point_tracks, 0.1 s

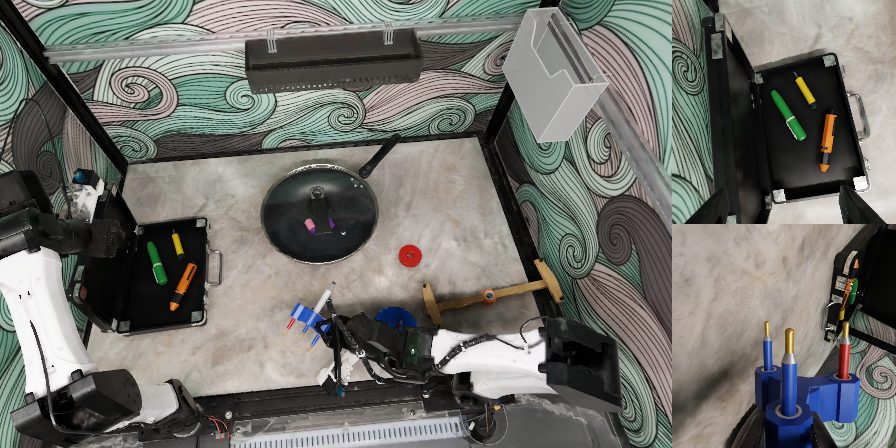R -25 225 865, -70 -4 71, -62 -44 -64, 24. L -453 20 774, -7 -1 100, 99 11 7, 65. Camera 968, -3 -52 -86
0: (366.5, 342.5, 0.780)
1: (330.7, 331.4, 0.879)
2: (317.6, 325.8, 0.851)
10: (63.6, 236.7, 0.655)
11: (124.0, 236.5, 0.777)
12: (78.2, 231.8, 0.771)

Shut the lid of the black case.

0: (373.1, 346.2, 0.780)
1: (336.6, 331.5, 0.878)
2: (330.0, 329.9, 0.865)
10: (56.0, 233.5, 0.674)
11: (114.6, 228.9, 0.798)
12: (68.8, 225.9, 0.788)
